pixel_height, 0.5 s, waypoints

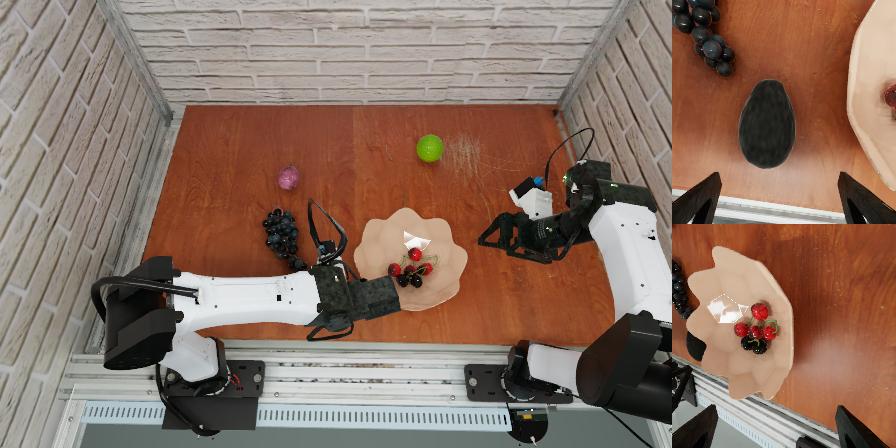R 299 697 353, -52 83 20, 85 53 -2, 79. L -19 767 277, -3 89 46, 99 -5 15, 80. Camera 862, -2 86 50, 100 2 0

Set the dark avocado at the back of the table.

R498246164500500500501 L330297090504498507501
